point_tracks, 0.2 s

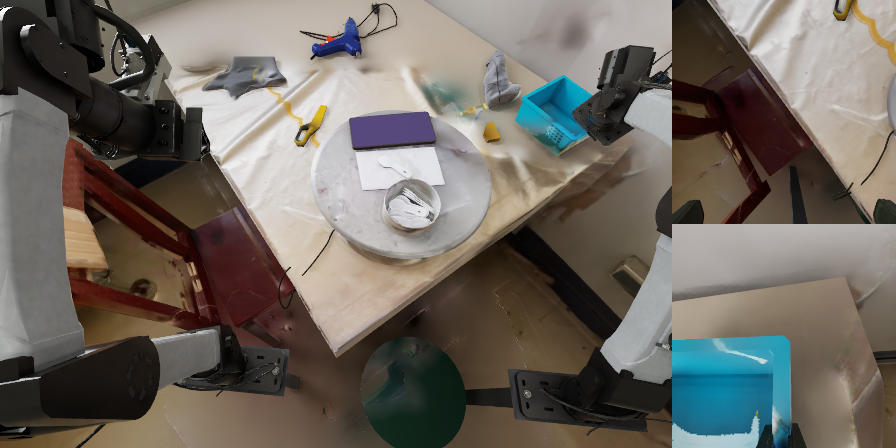R 603 -225 741, 56 -8 83, 52 81 -27, 8. L -236 -115 471, 5 0 100, 100 3 -5, 92. Camera 658, -4 -47 -88
0: (605.8, 115.0, 0.642)
1: (594.2, 121.1, 0.745)
2: (603.4, 130.2, 0.738)
10: (112.9, 118.3, 0.351)
11: (211.6, 145.8, 0.468)
12: (136.6, 144.8, 0.474)

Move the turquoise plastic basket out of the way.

0: (597.5, 124.5, 0.662)
1: (589.6, 133.3, 0.763)
2: (596.0, 139.4, 0.757)
10: (112.9, 118.2, 0.351)
11: (211.5, 145.7, 0.468)
12: (136.6, 144.7, 0.474)
